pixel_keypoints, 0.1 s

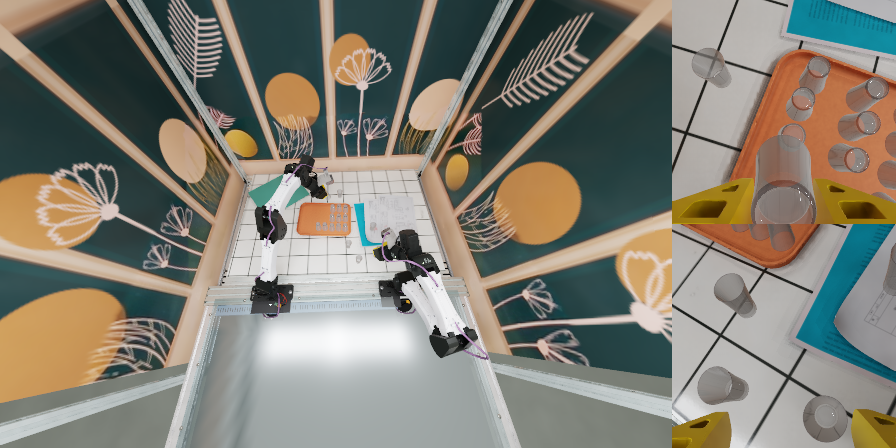R 200 107 858, -49 -9 86, 81 -40 42, 51. L -59 -163 979, 57 25 79, 31 82 -48, 25. Camera 946, -2 -49 -87

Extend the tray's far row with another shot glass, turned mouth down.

R563547511539545520552533516 L474443516488463523487457515
